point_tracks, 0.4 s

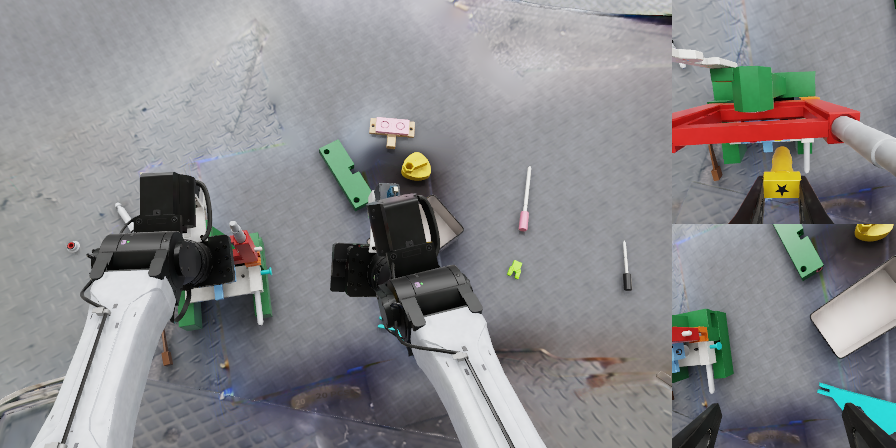R 48 57 685, -21 -6 98, 98 4 21, 88. L -190 60 702, 0 10 100, 99 -13 1, 25. Camera 875, 0 -36 -93
0: (394.7, 276.4, 0.568)
1: (332.4, 261.4, 0.674)
2: (402.5, 263.3, 0.696)
10: (185.5, 262.5, 0.582)
11: (226.1, 261.6, 0.702)
12: (196.5, 265.6, 0.702)

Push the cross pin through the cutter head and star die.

0: (432.0, 269.1, 0.593)
1: (365.6, 256.6, 0.698)
2: (431.8, 262.8, 0.722)
10: (191.6, 263.4, 0.607)
11: (220.5, 262.9, 0.726)
12: (207.9, 264.9, 0.726)
